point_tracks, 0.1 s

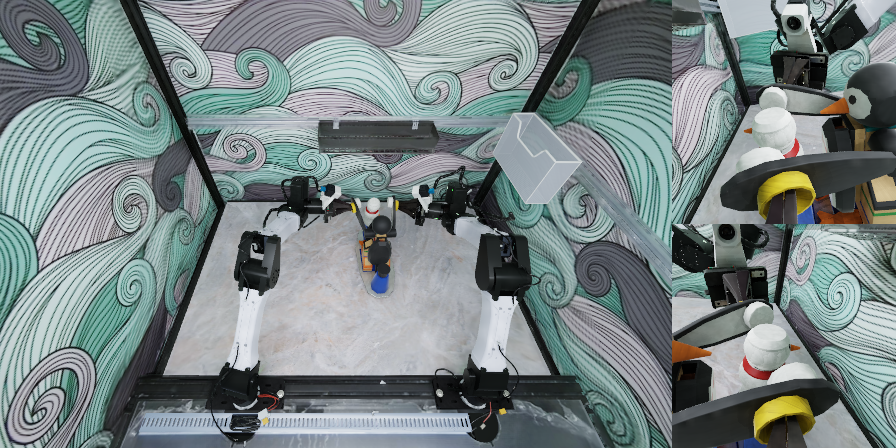R 220 -64 949, -95 -16 28, 28 -82 49, 0. L 46 -57 947, 99 0 11, 6 86 -51, 0. Camera 869, 0 -66 -75
0: (435.2, 210.7, 0.916)
1: (398.6, 208.0, 0.944)
2: (399.6, 203.4, 0.954)
10: (314.6, 207.3, 0.933)
11: (349.5, 209.9, 0.942)
12: (349.0, 205.1, 0.952)

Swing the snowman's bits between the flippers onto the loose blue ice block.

0: (435.1, 211.7, 0.916)
1: (398.4, 209.2, 0.942)
2: (399.3, 204.6, 0.952)
10: (314.4, 208.0, 0.931)
11: (349.4, 210.9, 0.938)
12: (349.0, 206.1, 0.949)
